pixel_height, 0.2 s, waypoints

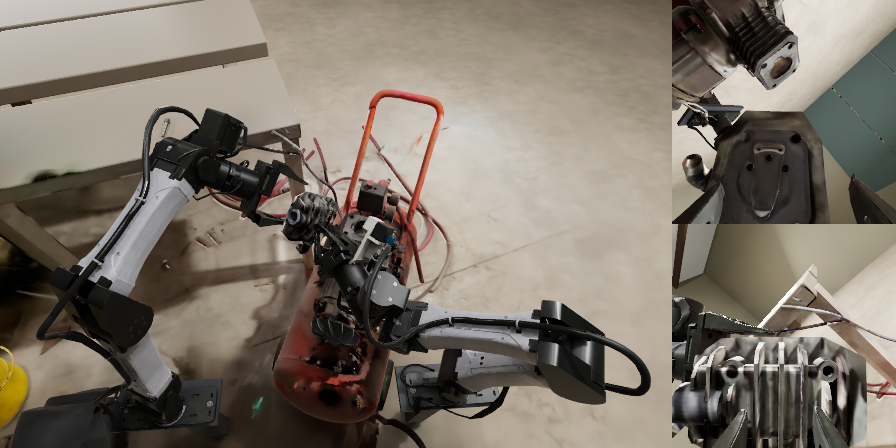R -21 607 396, -45 -13 89, 55 74 39, 40. L -84 592 453, 81 58 4, 38 -59 71, 80. Camera 1363, 0 83 56, 100 0 0

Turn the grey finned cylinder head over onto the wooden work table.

R325225780503498506460 L293204778502501499501
